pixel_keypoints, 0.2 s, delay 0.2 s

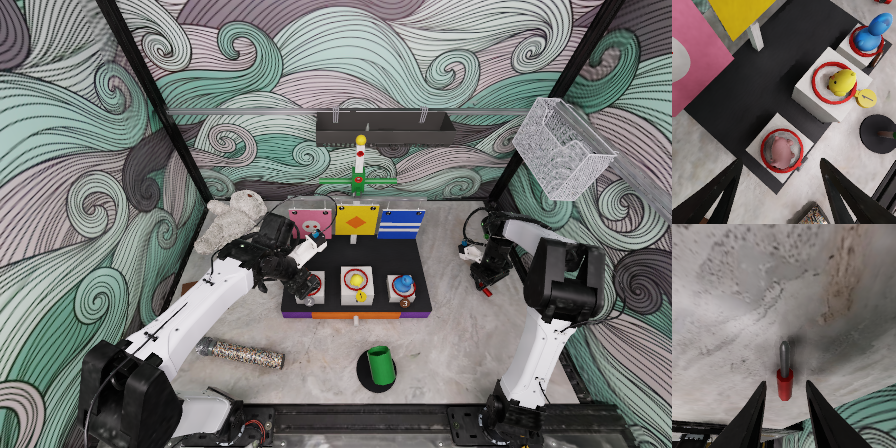R 459 187 851, 9 78 62, 90 -33 28, 44. L -75 129 711, 41 29 86, 65 57 -50, 80. Camera 792, 0 -65 -76

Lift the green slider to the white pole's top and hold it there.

R685571404651597450664586448 L444563500484596497459555503
